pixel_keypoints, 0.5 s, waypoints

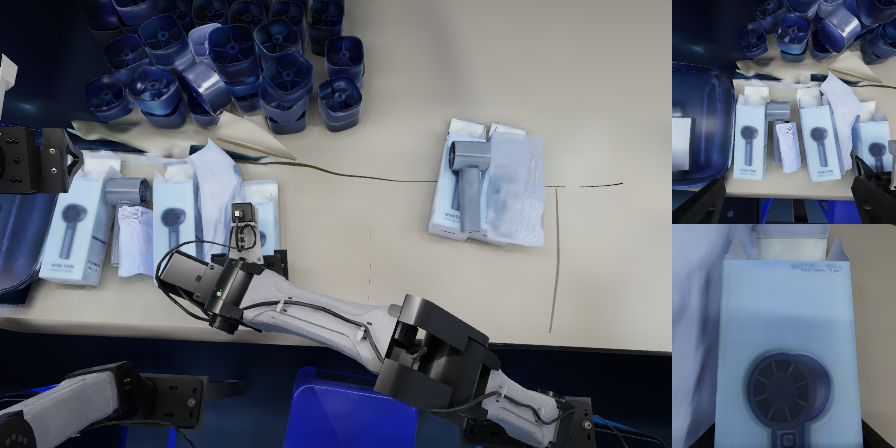R -135 62 788, -1 -23 97, 100 -6 0, 70. L -354 -78 545, 1 -17 98, 100 2 0, 92. Camera 802, 0 -31 -95

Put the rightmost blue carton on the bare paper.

R414590487400554488451550489 L132412506254406502162400506
